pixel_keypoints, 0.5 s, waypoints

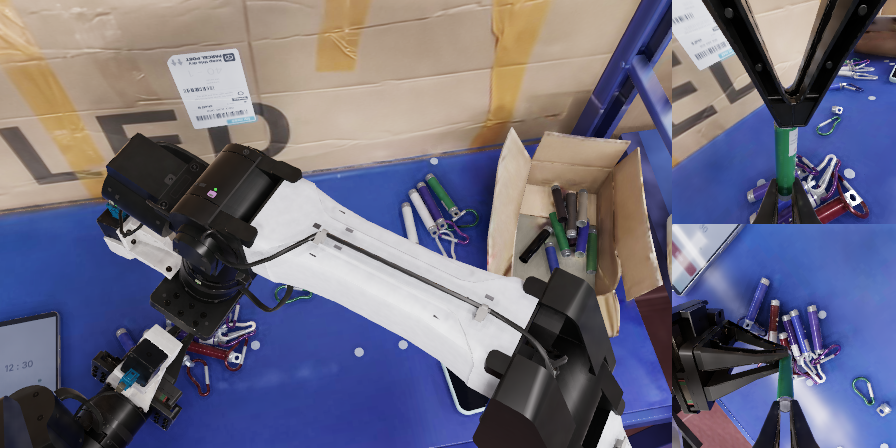R -142 87 660, -30 45 84, 47 -70 54, 9. L -169 121 711, 50 -66 56, 80 60 0, 11. Camera 748, 0 -48 -88

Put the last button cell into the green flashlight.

R381558509358639510371614505 L275796498358670497344654497
